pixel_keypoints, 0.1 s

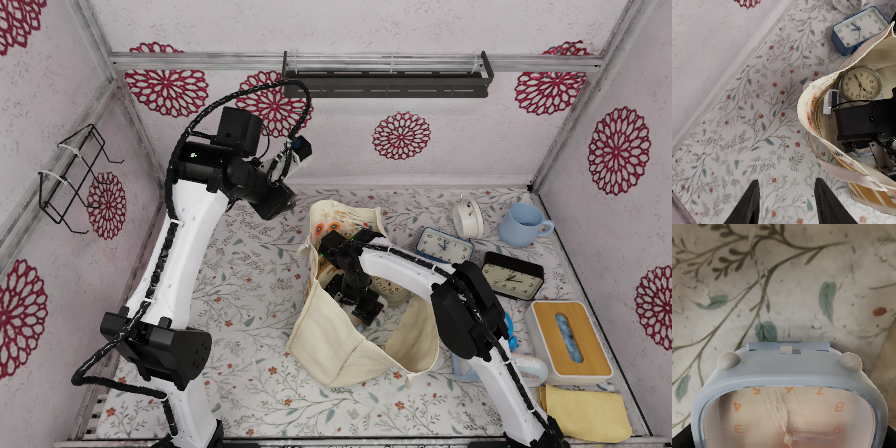R 32 217 950, -8 72 69, -81 -45 37, 91. L -102 -51 766, 35 13 93, 64 69 -34, 41. Camera 891, 0 -64 -77

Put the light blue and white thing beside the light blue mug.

R518587496529648500497617493 L414440500458479499438444501
